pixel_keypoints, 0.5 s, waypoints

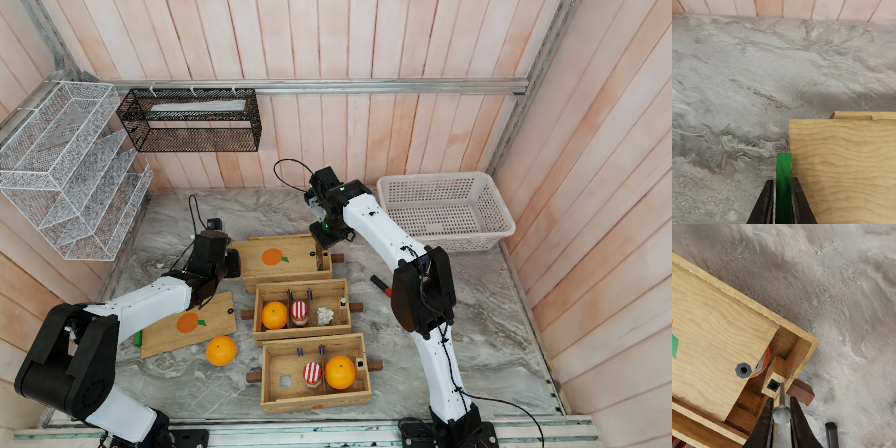R -24 42 941, -20 39 90, 81 -45 38, 12. L -289 85 942, -6 -18 98, 100 -7 5, 11. Camera 882, 0 -63 -77

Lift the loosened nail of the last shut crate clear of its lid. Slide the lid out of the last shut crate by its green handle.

R499503488486530493494524489 L379569500395547500386549500
